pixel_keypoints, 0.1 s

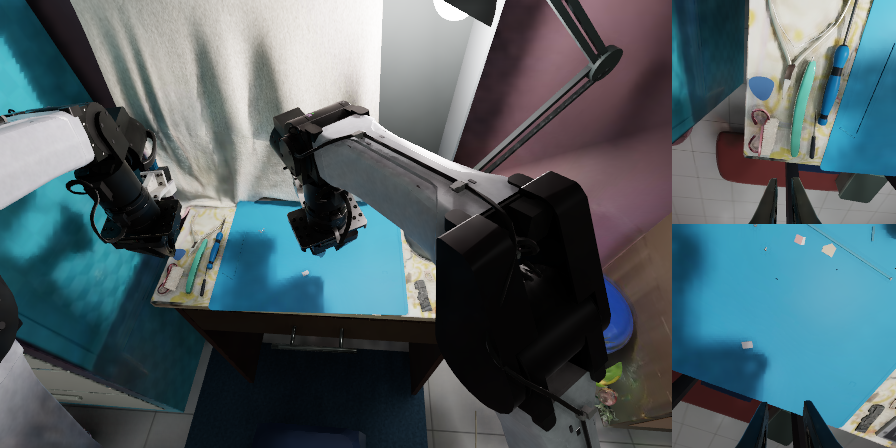R -13 39 573, 0 54 84, 91 -34 22, 27. L -284 44 578, 3 60 80, 100 -8 2, 13. Camera 570, -3 -60 -80

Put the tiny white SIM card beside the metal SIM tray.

R465471507459546499485528502 L295470500339538500323541500
